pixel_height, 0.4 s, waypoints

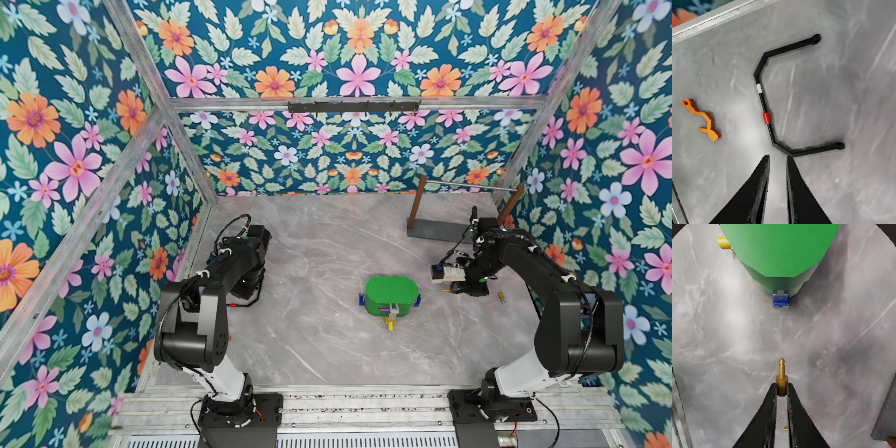R 330 783 392, -26 97 1, 2 -1 100, 11. L -281 809 405, -38 92 6, 32 8 94, 17. Camera 888, -1 78 63, 100 1 0

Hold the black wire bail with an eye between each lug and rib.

R455289105500500500489 L230295074511475512507
